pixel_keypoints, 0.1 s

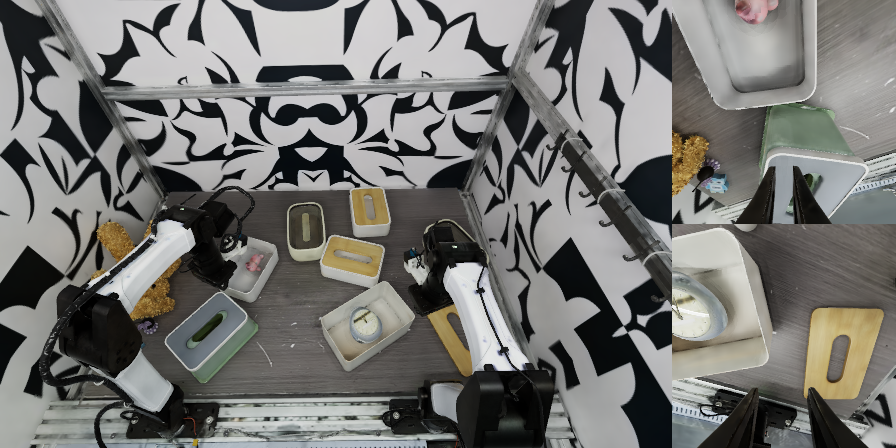R 217 198 788, 0 57 82, 93 -30 21, 43. L -295 156 839, 0 67 74, 88 35 -32, 16. Camera 888, -1 -63 -77

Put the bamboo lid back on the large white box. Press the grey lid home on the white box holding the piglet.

R629602537608640529620631524 L360587447380629457372620456
